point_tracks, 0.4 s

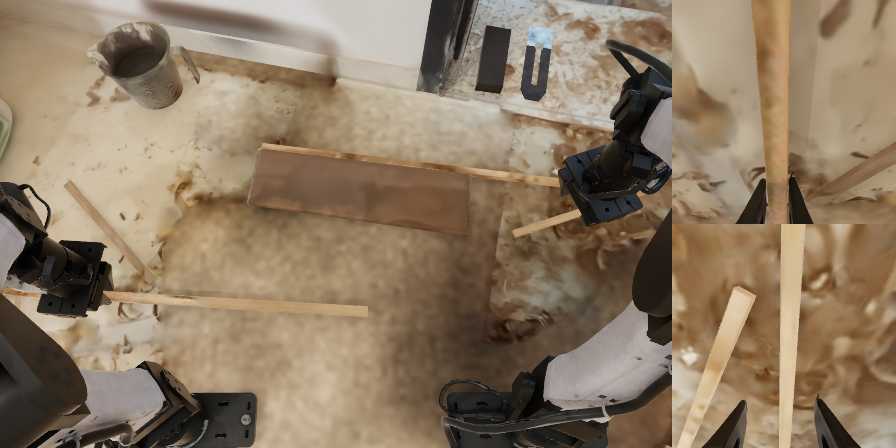R 367 -27 731, 6 35 94, 31 88 -35, 46. L -344 105 712, 6 39 92, 7 -92 39, 14. Camera 704, -5 -39 -92
0: (613.6, 170.8, 0.619)
1: (565.9, 187.9, 0.743)
2: (586.6, 225.2, 0.720)
10: (56.4, 270.1, 0.601)
11: (107.6, 283.3, 0.718)
12: (101.6, 305.7, 0.705)

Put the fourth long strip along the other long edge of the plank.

0: (610.5, 173.0, 0.626)
1: (563.3, 190.8, 0.750)
2: (584.2, 228.1, 0.726)
10: (88.7, 230.8, 0.593)
11: (133.3, 252.2, 0.709)
12: (130.0, 265.2, 0.702)
